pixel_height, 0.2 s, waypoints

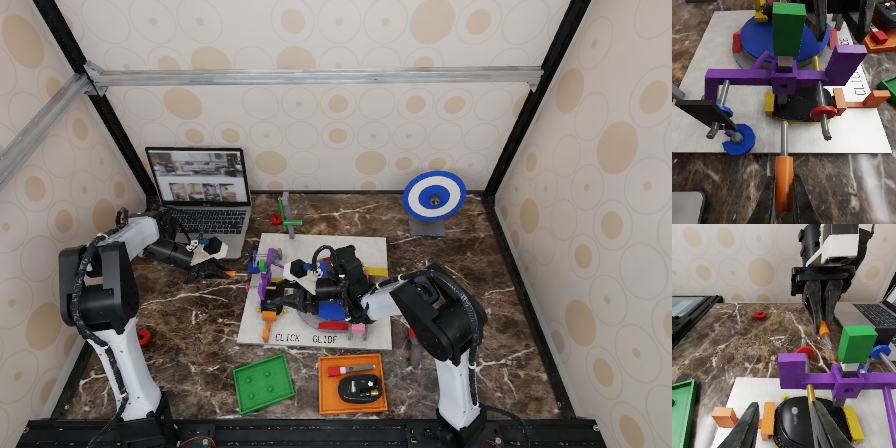R -130 764 430, -97 22 4, 4 -2 100, 39. L -285 783 497, 79 62 -1, -4 4 -100, 12. Camera 879, 0 76 65, 100 0 0

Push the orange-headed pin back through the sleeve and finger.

R274289120504501502501 L225273096500500500488
